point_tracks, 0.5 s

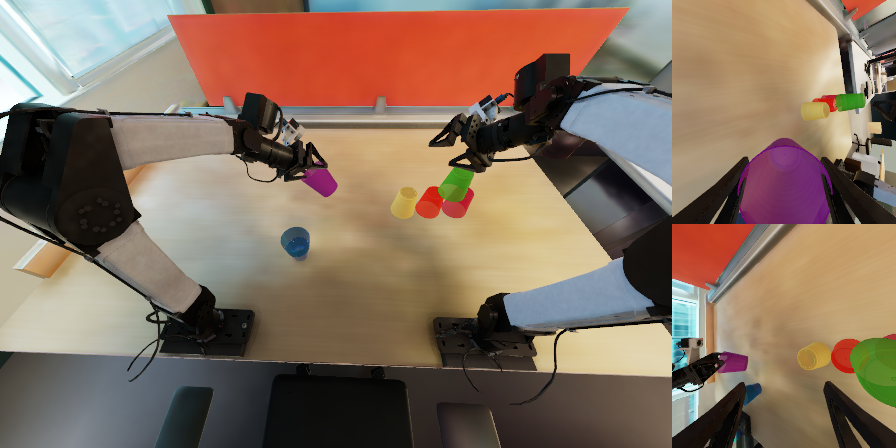R 263 -173 528, -48 -1 88, 79 44 44, 82. L -59 -150 602, 72 14 68, 69 -18 -70, 74. Camera 567, -2 -58 -82
0: (500.8, 135.7, 0.423)
1: (431.8, 140.2, 0.506)
2: (455.6, 164.5, 0.550)
10: (275.5, 154.6, 0.520)
11: (326.0, 163.7, 0.569)
12: (304.7, 175.7, 0.634)

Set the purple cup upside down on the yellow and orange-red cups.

0: (473.8, 149.7, 0.444)
1: (414.1, 127.6, 0.481)
2: (419.2, 163.3, 0.554)
10: (283.2, 146.5, 0.517)
11: (335.5, 136.0, 0.524)
12: (325.9, 161.7, 0.598)
